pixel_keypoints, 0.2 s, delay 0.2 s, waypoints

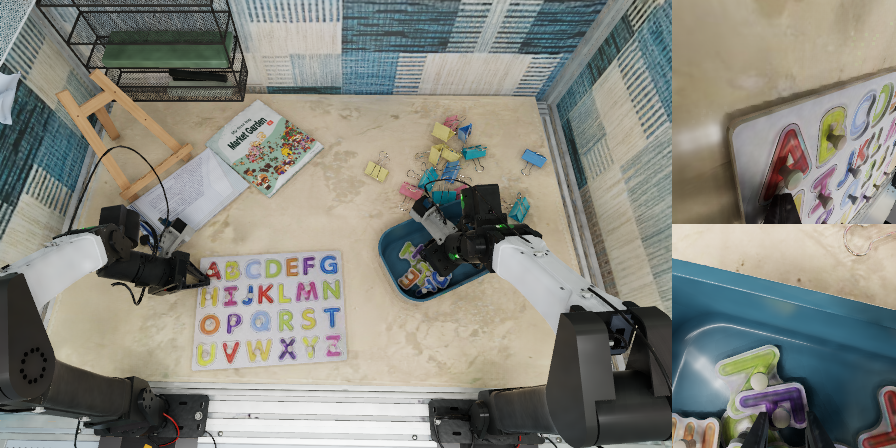R 193 56 806, -33 12 94, 77 -54 34, 21. L -273 117 794, 65 28 71, 76 -30 -58, 0. Camera 791, -1 -40 -92

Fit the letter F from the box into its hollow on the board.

R626535503584546503595532501 L312571508369590512364593511
